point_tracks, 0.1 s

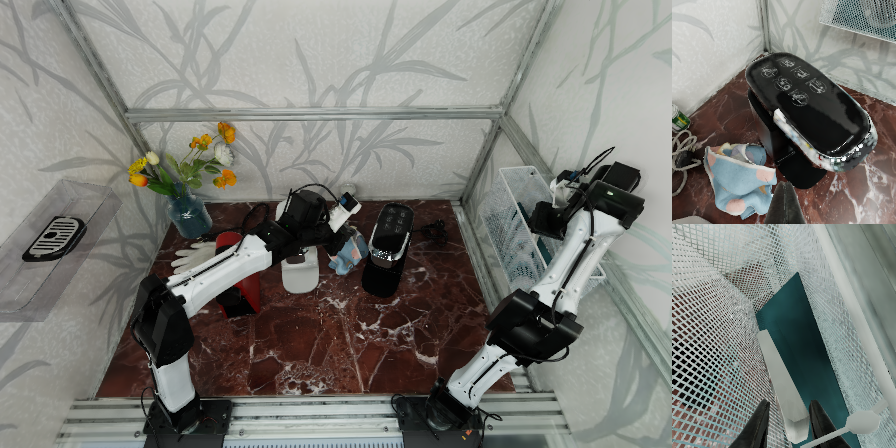R 486 3 739, 8 10 99, 95 29 -10, 27. L 40 22 807, 73 -1 68, 53 65 -55, 0. Camera 903, -1 -64 -77
0: (571.5, 219.8, 0.620)
1: (527.6, 222.7, 0.741)
2: (547.5, 228.2, 0.736)
10: (315.6, 233.9, 0.725)
11: (353.2, 234.8, 0.802)
12: (348.9, 229.8, 0.813)

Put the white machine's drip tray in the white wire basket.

0: (582.5, 218.4, 0.588)
1: (535.1, 212.0, 0.708)
2: (556.2, 216.8, 0.705)
